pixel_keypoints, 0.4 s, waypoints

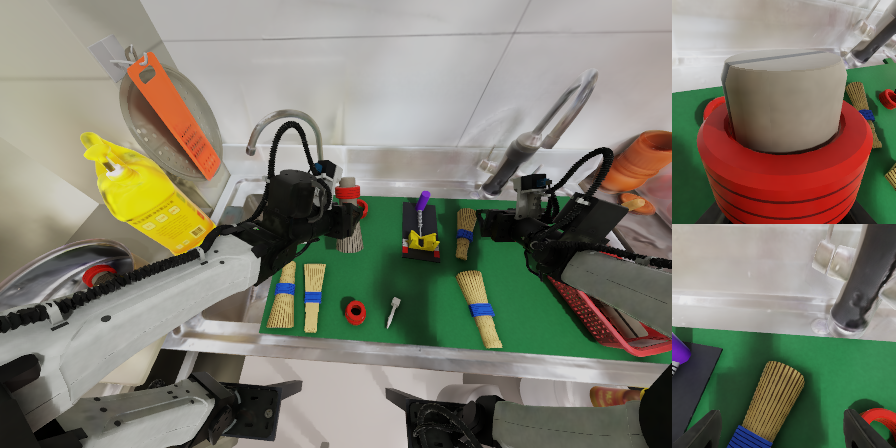R 397 -28 543, 1 -43 90, 100 -2 -2, 74. L 29 -28 499, 64 -23 73, 77 15 -62, 53. Camera 556, -3 -56 -83

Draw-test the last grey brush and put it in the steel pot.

R683480560615476492639449556 L534483455574503471560507426
